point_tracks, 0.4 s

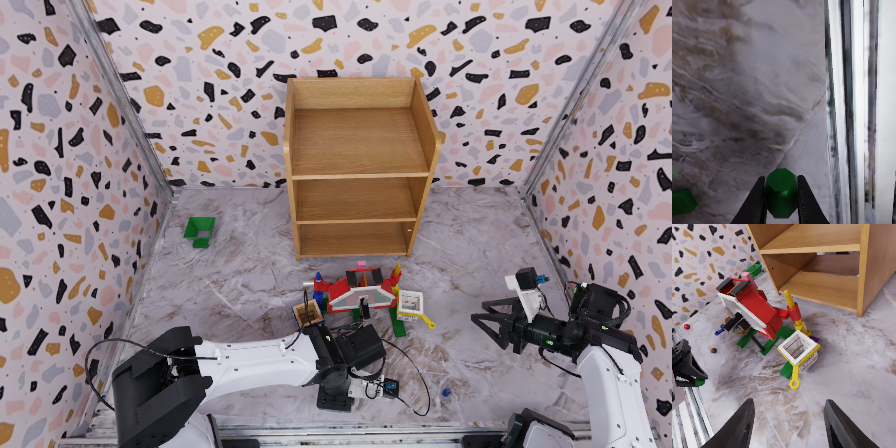R 295 177 763, -75 -16 65, 66 -29 69, 50. L 15 349 790, 16 60 78, -13 80 -59, 20. Camera 883, 2 -64 -77
0: (549.8, 333.3, 0.686)
1: (476.3, 320.5, 0.739)
2: (490.0, 305.0, 0.787)
10: (334.0, 375.7, 0.696)
11: (342.2, 402.9, 0.778)
12: (344.5, 382.7, 0.802)

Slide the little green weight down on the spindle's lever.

0: (544.8, 328.2, 0.692)
1: (472.6, 318.5, 0.747)
2: (485.0, 302.4, 0.791)
10: (349.1, 357.9, 0.715)
11: (381.8, 377.2, 0.788)
12: (385.9, 364.5, 0.795)
